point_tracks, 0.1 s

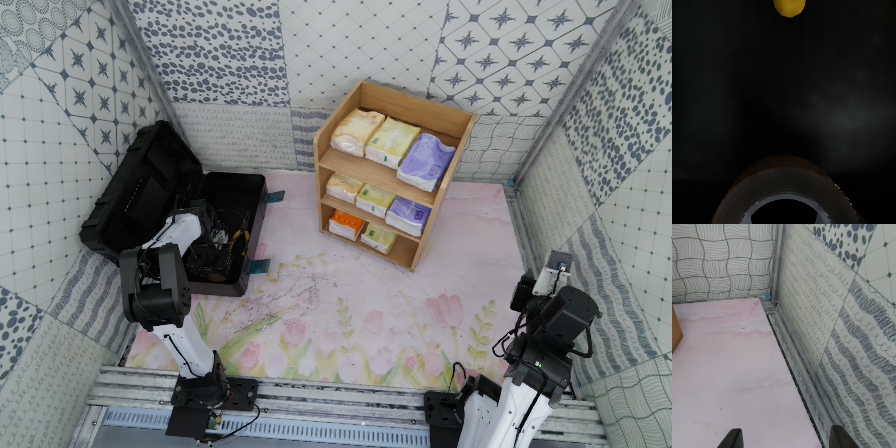R 425 109 734, 42 -50 76, 91 22 -35, 45. L -338 142 1011, 1 62 78, 100 7 -7, 56. Camera 959, 0 -57 -82
0: (543.7, 317.3, 0.642)
1: (524.6, 272.6, 0.745)
2: (559.9, 281.2, 0.722)
10: (204.7, 250.1, 0.917)
11: (230.4, 275.1, 1.009)
12: (204.3, 273.0, 1.014)

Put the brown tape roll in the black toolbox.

0: (543.7, 317.2, 0.642)
1: (524.8, 272.6, 0.745)
2: (559.8, 281.1, 0.722)
10: (204.0, 251.7, 0.922)
11: (226.6, 275.5, 1.015)
12: (205.4, 273.8, 1.018)
